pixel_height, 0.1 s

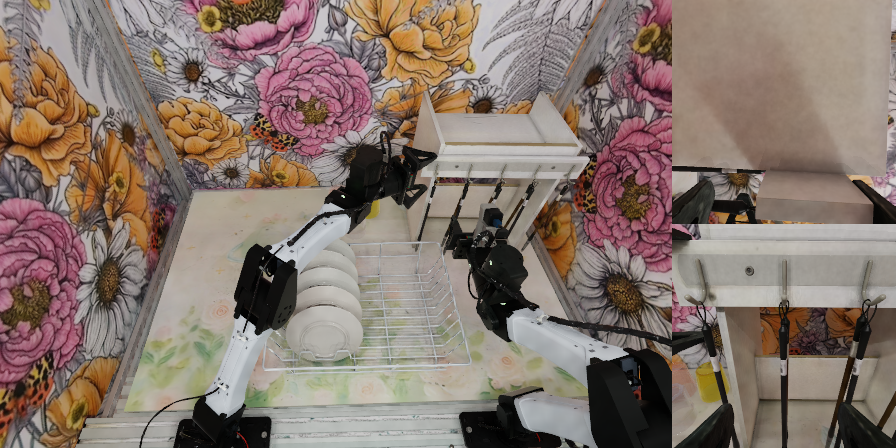R 311 618 533, 1 -1 100, 100 0 -1, 74. L 213 552 628, 91 6 42, 5 -100 4, 93. Camera 868, -1 76 65, 100 1 0

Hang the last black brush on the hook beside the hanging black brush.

R469226235494501500501 L420167337503495496500
